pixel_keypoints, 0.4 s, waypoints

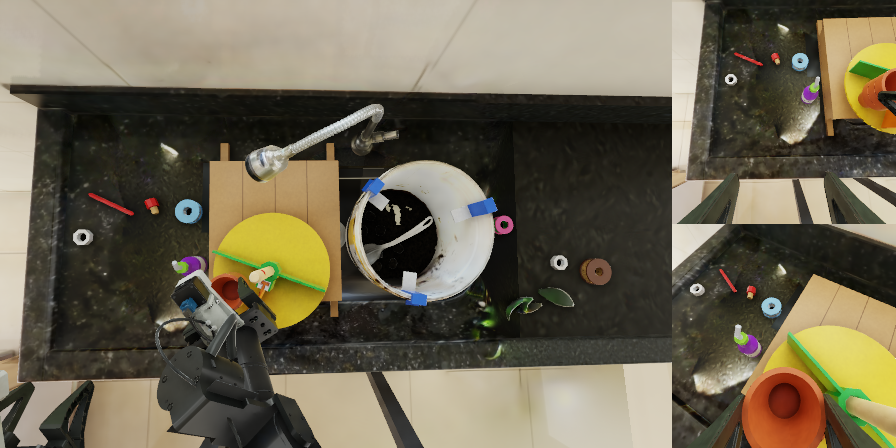R -170 109 492, -41 -54 74, 85 -51 10, 60. L -344 207 392, -5 -50 86, 100 1 6, 69. Camera 692, 6 -8 -99

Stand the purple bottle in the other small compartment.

R405708496364632495417584498 L139896511260747509190749510
